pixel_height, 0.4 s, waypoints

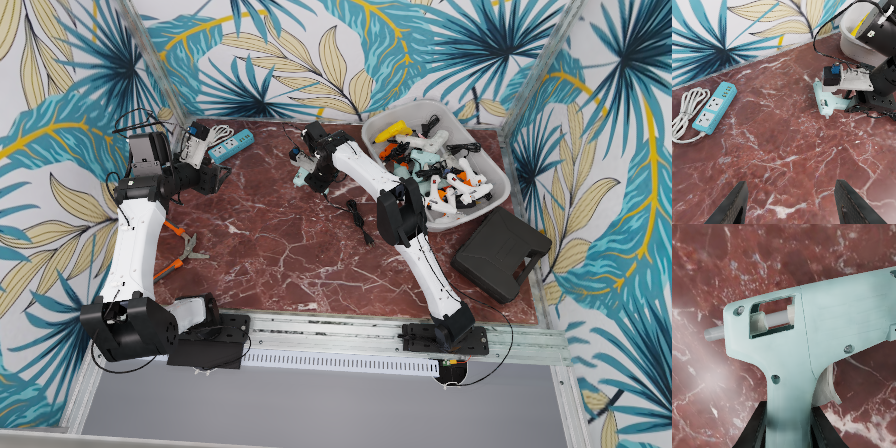R -58 892 621, -24 96 17, 56 -1 83, 28. L -287 677 529, 39 59 71, 88 -1 -48, 57. Camera 951, 0 88 48, 100 0 0

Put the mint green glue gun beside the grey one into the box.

R323137257546493527472 L217166273500500500501
